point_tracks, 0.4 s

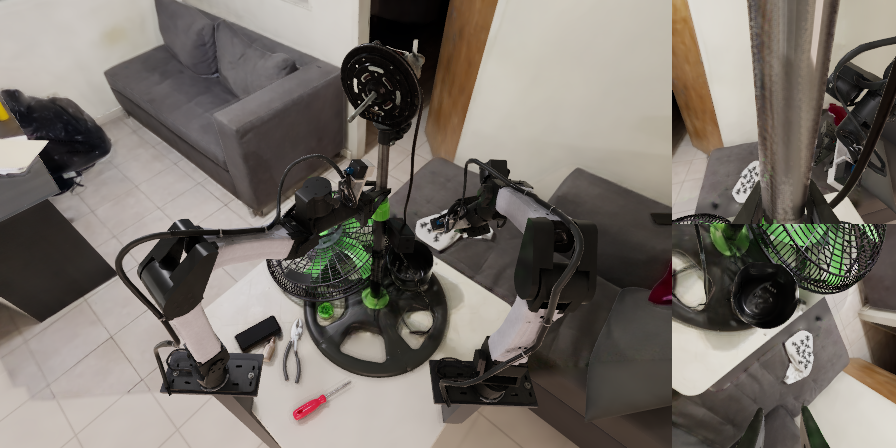R 328 4 990, -20 26 94, -24 -95 21, 22. L 106 -82 836, 84 -42 34, 54 64 -54, 26. Camera 1200, -3 -63 -78
0: (481.9, 212.4, 0.876)
1: (458.8, 232.6, 0.985)
2: (454.0, 218.0, 0.994)
10: (338.4, 209.9, 0.795)
11: (388.2, 194.6, 0.824)
12: (375.9, 182.8, 0.849)

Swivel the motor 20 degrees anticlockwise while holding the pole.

0: (487.6, 204.7, 0.760)
1: (458.6, 220.1, 0.877)
2: (453.4, 201.2, 0.877)
10: (338.3, 209.9, 0.795)
11: (387.8, 194.2, 0.824)
12: (376.3, 183.2, 0.848)
